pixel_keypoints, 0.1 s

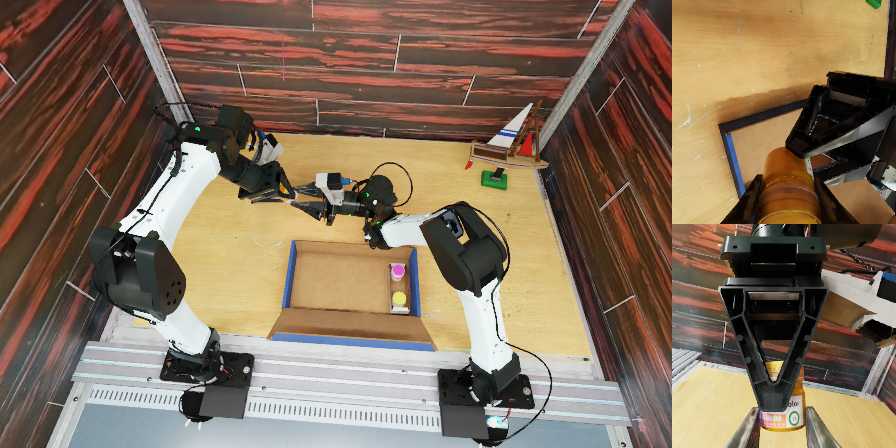R -89 -62 826, -99 -12 -12, 7 -94 34, 31. L -113 -62 813, 58 33 74, 81 -16 -57, 31. Camera 883, 1 -55 -84

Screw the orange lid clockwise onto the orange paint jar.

R513469500460471502462448497 L409424500456456504444461495
